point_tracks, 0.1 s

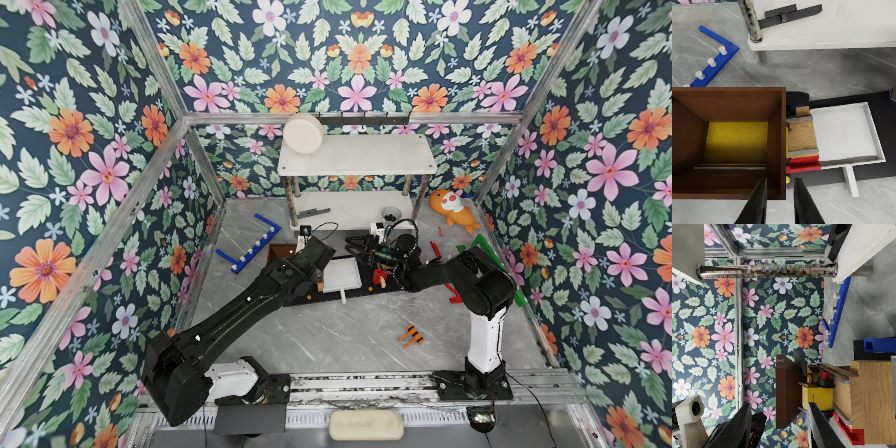R 44 66 891, -94 -28 22, -1 63 78, 39. L -88 115 801, -7 -6 100, 100 3 7, 21. Camera 908, 0 -63 -78
0: (385.4, 255.3, 0.865)
1: (349.8, 238.8, 0.868)
2: (349.0, 249.2, 0.914)
10: (304.0, 273.2, 0.681)
11: (312.9, 263.3, 0.802)
12: (298.9, 263.1, 0.799)

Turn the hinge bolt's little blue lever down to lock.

0: (385.3, 255.3, 0.865)
1: (349.8, 238.7, 0.868)
2: (349.0, 249.3, 0.914)
10: (302.9, 270.7, 0.687)
11: (313.3, 259.7, 0.807)
12: (299.0, 259.7, 0.805)
